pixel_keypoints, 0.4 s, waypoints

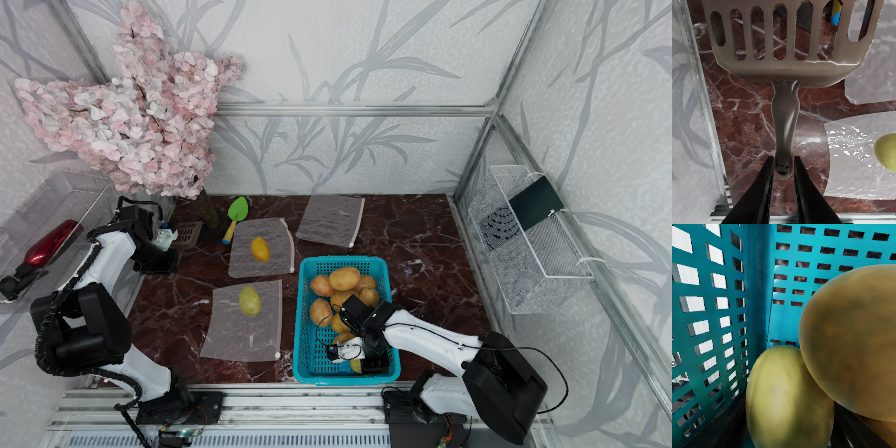R 87 364 816, -6 67 74, -11 -74 66, 66. L -481 134 879, -1 46 89, 100 2 0, 19. Camera 894, 1 -63 -78

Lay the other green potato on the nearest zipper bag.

R541669468536719475530674470 L314546500341569500331568500
